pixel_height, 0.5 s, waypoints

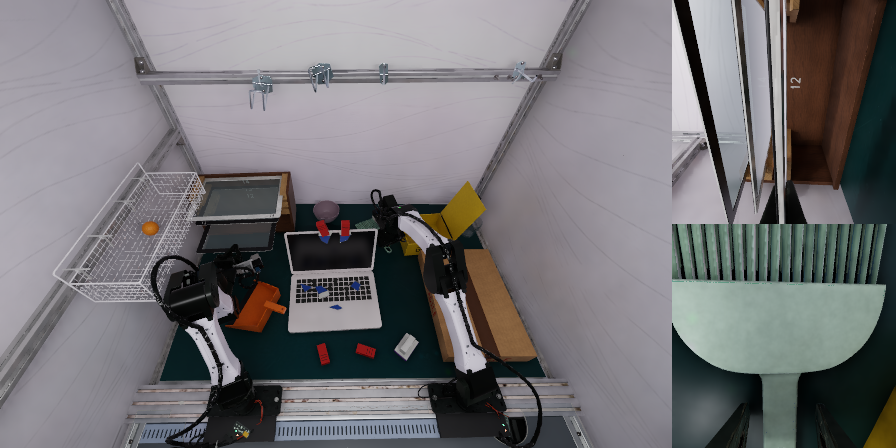R 193 875 674, -5 96 27, 90 -8 43, 43. L -364 778 580, -2 -2 100, 0 100 2, 5. Camera 890, 0 75 66, 100 0 0

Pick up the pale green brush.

R385243016498499500499 L235247116502500501496
